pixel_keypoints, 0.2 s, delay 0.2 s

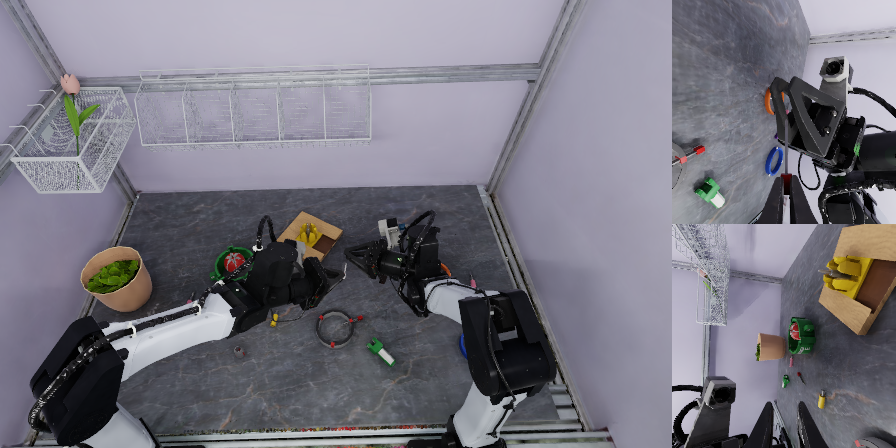R 32 71 889, -88 -18 44, 27 57 77, 18. L 5 113 820, 75 -9 65, 41 -71 -57, 7. Camera 888, -1 -63 -78

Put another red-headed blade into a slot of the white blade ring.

R540575499499588543513583540 L471674434495651494487654481
